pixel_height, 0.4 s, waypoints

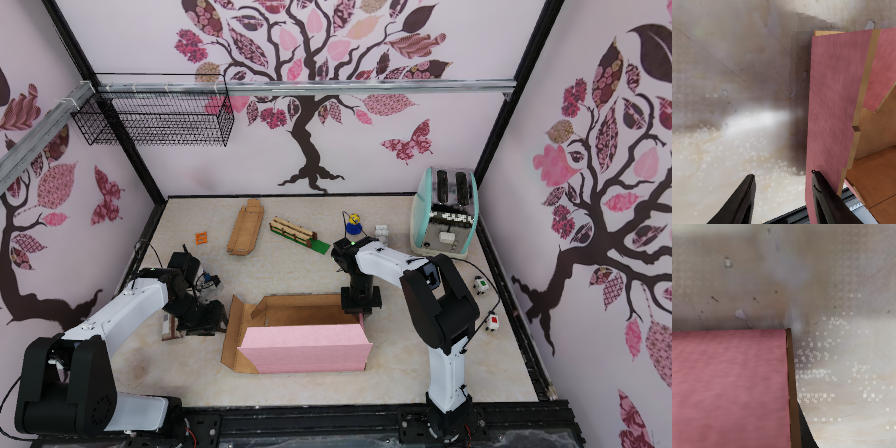R 68 849 400, 2 98 -19, 100 -1 3, 9. L -294 814 349, 34 94 0, 94 -34 -1, 42. Camera 879, 0 76 65, 100 0 0

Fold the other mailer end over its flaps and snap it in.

R360318030499501500491 L225328060500496496501
